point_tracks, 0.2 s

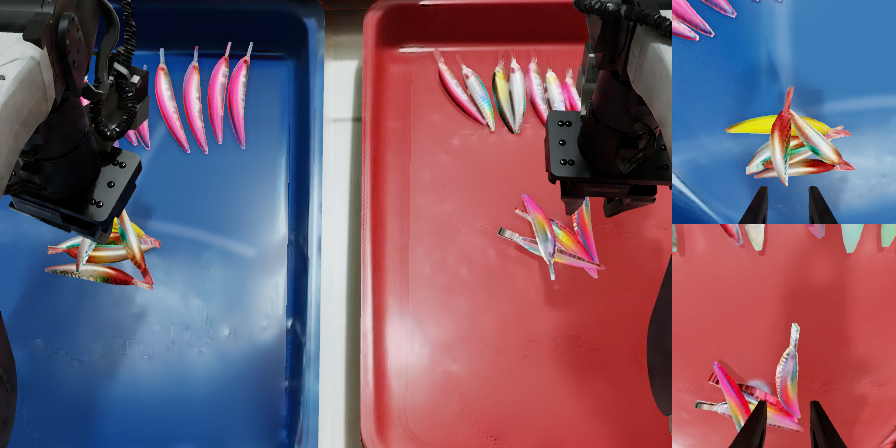R 222 -19 935, -1 51 86, 100 5 -2, 30. L -210 1 901, -1 50 87, 93 32 -17, 28. Camera 859, 0 -46 -89
0: (622.3, 121.4, 0.832)
1: (561.5, 201.4, 0.936)
2: (618.5, 204.2, 0.935)
10: (54.8, 144.8, 0.797)
11: (111.7, 234.1, 0.897)
12: (60.8, 215.9, 0.905)

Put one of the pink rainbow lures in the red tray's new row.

0: (617.9, 125.8, 0.842)
1: (557.9, 198.8, 0.949)
2: (612.6, 200.4, 0.949)
10: (54.4, 152.1, 0.814)
11: (111.1, 235.0, 0.916)
12: (61.9, 216.2, 0.925)
